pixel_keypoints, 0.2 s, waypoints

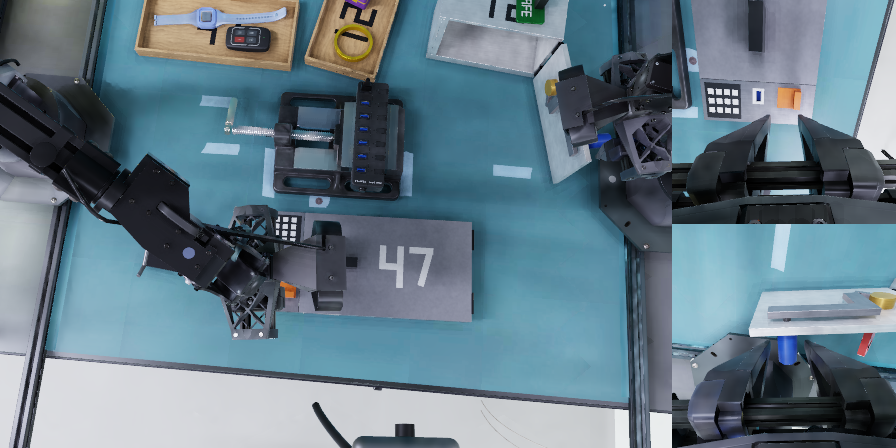R 363 -116 722, -1 19 98, -10 -98 19, 34. L -79 72 688, 20 19 96, 2 98 -20, 25. Camera 790, 1 -20 -98

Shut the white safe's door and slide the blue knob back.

R817320500768402500760346500 L407581485445621485447573484
